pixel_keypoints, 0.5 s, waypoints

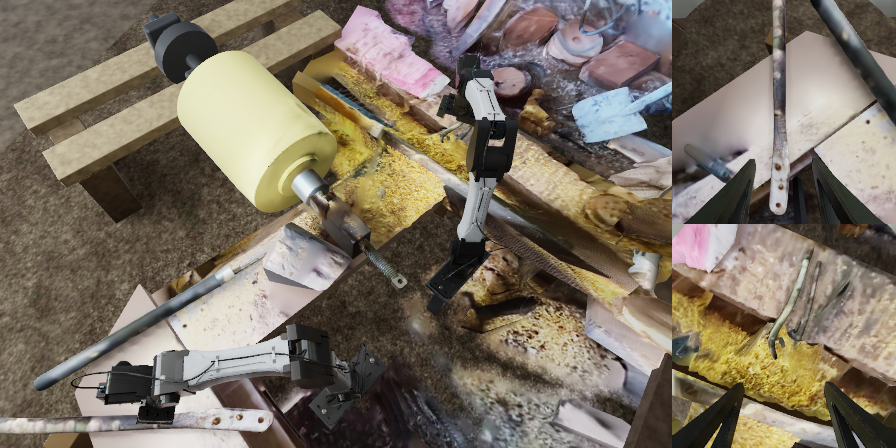R 385 -331 1400, 10 20 98, 93 33 -16, 84. L -385 381 947, -41 50 76, -3 -85 53, 59. Camera 1208, 0 -48 -88

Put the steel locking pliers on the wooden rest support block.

R630312562615330558639350551 L328747500325734502318796498
